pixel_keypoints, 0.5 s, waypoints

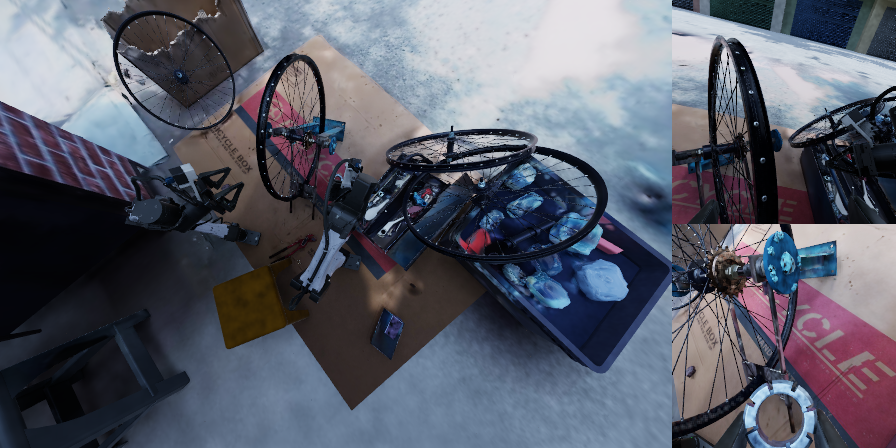R 5 -147 709, -27 -61 75, 92 8 39, 38. L -288 -127 563, 73 -68 10, 65 64 -41, 75. Camera 1003, -11 -19 -98

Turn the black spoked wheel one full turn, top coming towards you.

R537477519525462561538456521 L380467472422427514394406492
